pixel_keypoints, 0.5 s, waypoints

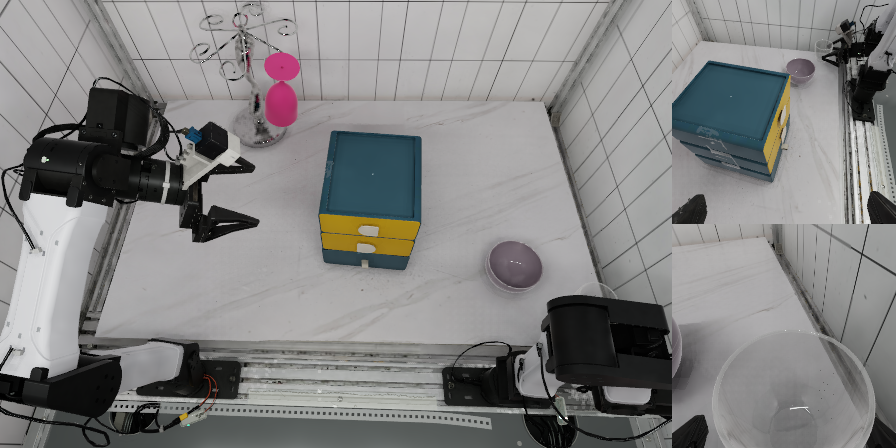R 511 180 825, 23 -66 72, 97 23 -10, 93. L -129 -43 599, 87 11 47, 16 86 -49, 93. Camera 870, -2 -49 -87

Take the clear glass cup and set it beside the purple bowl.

R789718383740618404807651398 L324437500414508498411409502
